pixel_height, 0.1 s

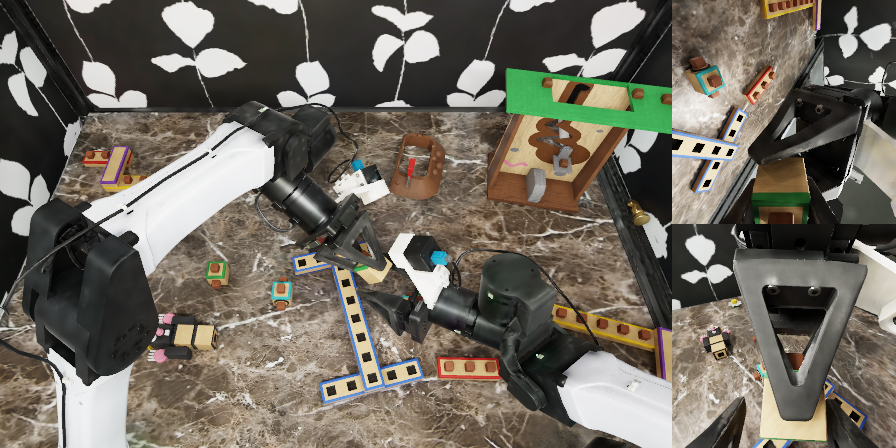R 51 545 253, -84 24 49, 51 5 86, 57. L 41 527 265, 71 53 -47, 46 -85 -26, 31. Camera 712, -1 85 53, 100 1 0

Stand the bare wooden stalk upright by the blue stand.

R375273174502501502500 L369263186500500500469
